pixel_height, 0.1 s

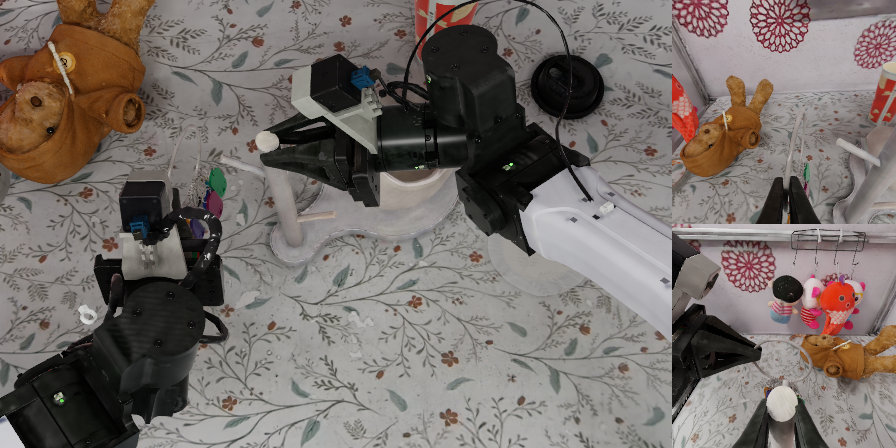R -77 645 329, -98 17 2, 3 0 100, 20. L -177 675 289, -5 24 97, 100 10 3, 4. Camera 893, -3 93 37, 100 4 0

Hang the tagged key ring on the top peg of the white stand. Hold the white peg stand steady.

R276147248500500500495 L181203217500500499496
